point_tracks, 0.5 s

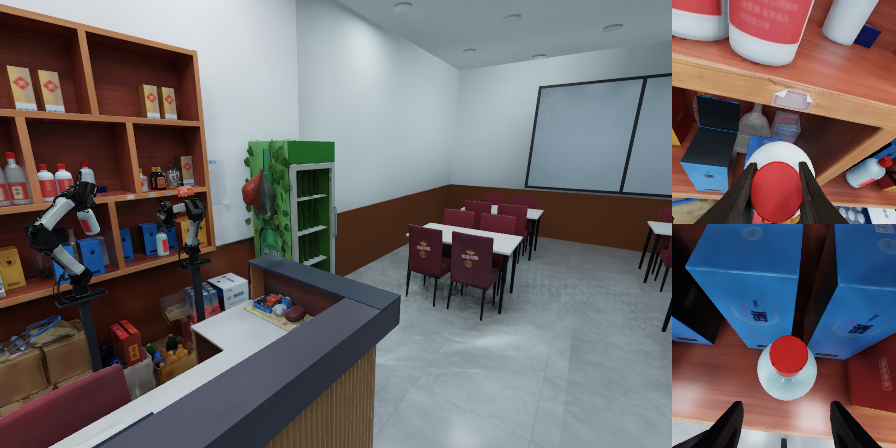R -1260 33 2279, -63 54 56, 55 -20 81, 63. L -1448 -104 1778, -69 11 71, 61 -44 66, 31. Camera 786, 0 -97 -24
0: (168.6, 219.5, 2.211)
1: (157.5, 229.8, 2.245)
2: (168.8, 227.3, 2.312)
10: (84.0, 202.4, 1.692)
11: (86.5, 204.0, 1.794)
12: (76.3, 207.6, 1.761)

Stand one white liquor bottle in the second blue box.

0: (167.7, 220.0, 2.219)
1: (156.8, 230.3, 2.254)
2: (168.0, 227.9, 2.320)
10: (79.9, 204.1, 1.711)
11: (73.7, 207.7, 1.784)
12: (70.0, 209.2, 1.768)
